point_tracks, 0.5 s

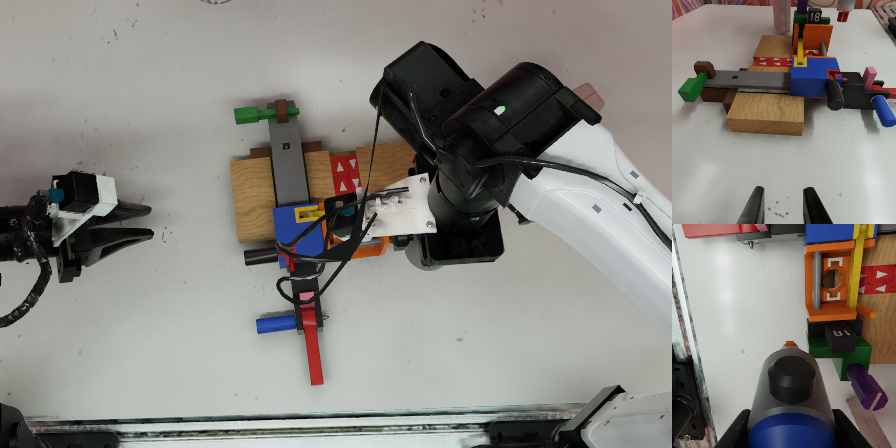R 101 8 714, -6 31 95, -10 -95 30, 50. L -216 0 808, 89 -7 44, 22 93 -29, 22. Camera 854, 4 -31 -95
0: (467.3, 188.9, 0.601)
1: (444.7, 267.1, 0.704)
2: (434.5, 199.2, 0.725)
10: (22.5, 232.5, 0.756)
11: (142.9, 241.9, 0.802)
12: (137.5, 206.3, 0.815)

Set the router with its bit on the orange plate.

0: (412.5, 141.2, 0.580)
1: (395.2, 206.9, 0.690)
2: (391.1, 180.6, 0.698)
10: (22.5, 232.4, 0.755)
11: (142.9, 242.0, 0.802)
12: (137.5, 206.1, 0.814)
